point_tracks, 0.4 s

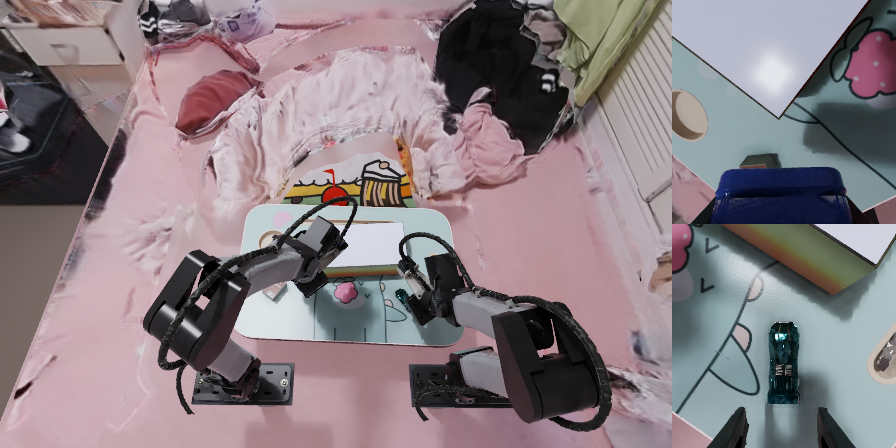R 197 190 954, -20 18 96, 83 -49 26, 46. L -74 123 950, -4 24 97, 60 78 -16, 64. Camera 995, -2 -49 -87
0: (438.4, 302.1, 0.839)
1: (405.7, 308.8, 0.946)
2: (426.6, 294.4, 0.963)
10: (303.7, 268.1, 0.834)
11: (315.8, 288.2, 0.943)
12: (295.6, 260.6, 0.957)

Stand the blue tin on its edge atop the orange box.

0: (438.4, 302.1, 0.839)
1: (405.7, 308.8, 0.946)
2: (426.5, 294.4, 0.963)
10: (307.2, 261.4, 0.823)
11: (328.5, 262.6, 0.941)
12: (301.6, 244.4, 0.943)
